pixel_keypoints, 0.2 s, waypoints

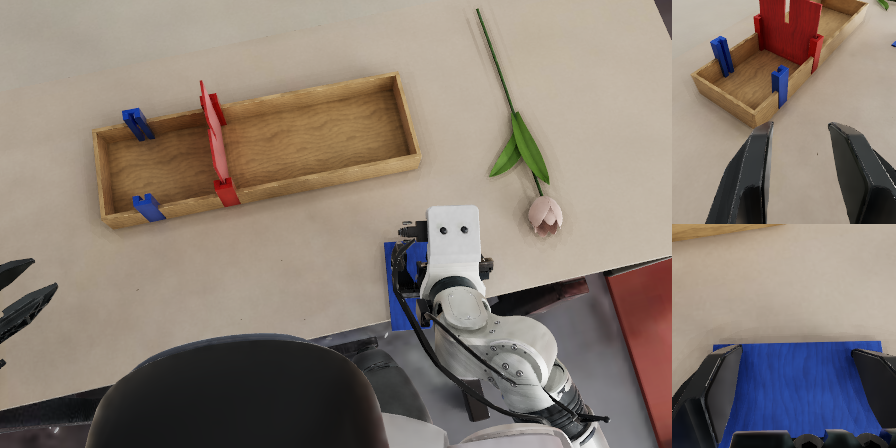R 109 28 689, -5 -41 91, 100 -5 4, 66. L -288 53 567, 63 -54 56, 74 64 -20, 31. Camera 682, 0 -29 -96

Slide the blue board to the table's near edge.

R622608465563528472634521468 L106708500220612499182554501
